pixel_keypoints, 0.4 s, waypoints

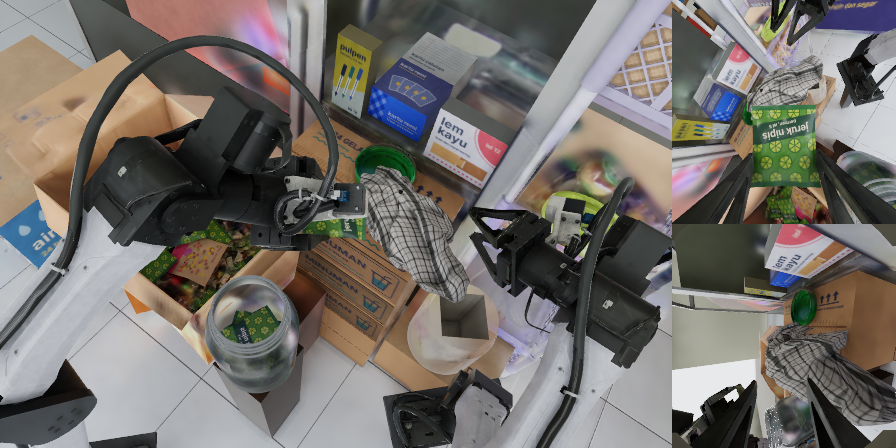R 198 4 651, -56 -49 67, 26 66 70, 50. L -19 -17 596, 60 11 80, -5 99 -10, 62. Camera 1297, 8 -51 -86

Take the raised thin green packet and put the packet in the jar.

R690520454586477377594499419 L417461476488529475493437471
